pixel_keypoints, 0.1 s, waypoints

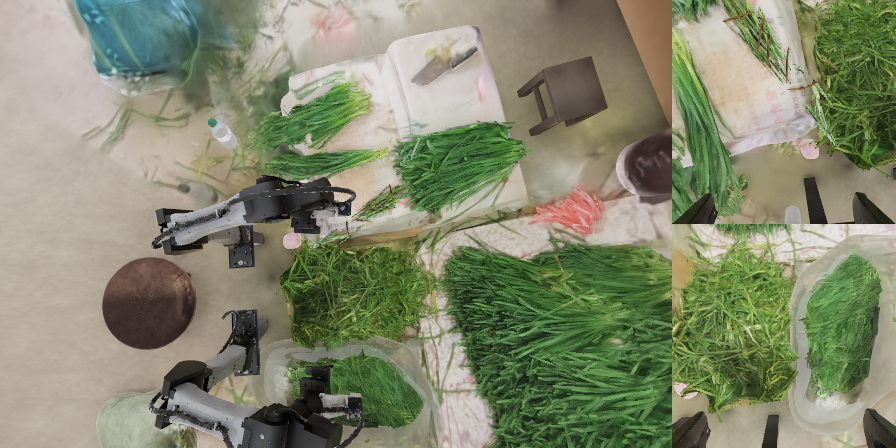R -13 400 832, 44 4 90, 6 100 -8, 93. L -44 -35 889, 36 5 93, -6 100 -3, 82. Camera 1439, 1 -8 -100

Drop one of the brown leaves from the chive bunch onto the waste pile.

L471474524485506526494455519
